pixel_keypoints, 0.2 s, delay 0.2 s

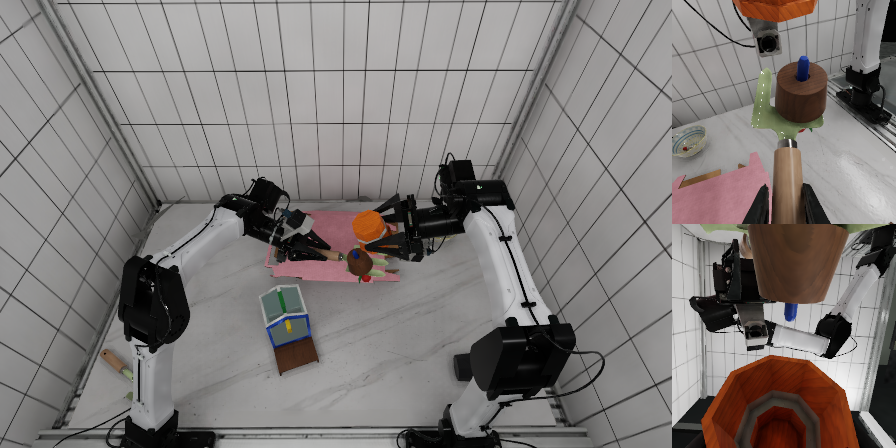R 69 14 676, -96 16 22, 0 80 -60, 62. L -32 65 805, 94 35 0, -30 79 -53, 23. Camera 898, -1 -66 -75

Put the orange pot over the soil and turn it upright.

R595496507531503492532528525 L437515500485548507487537492
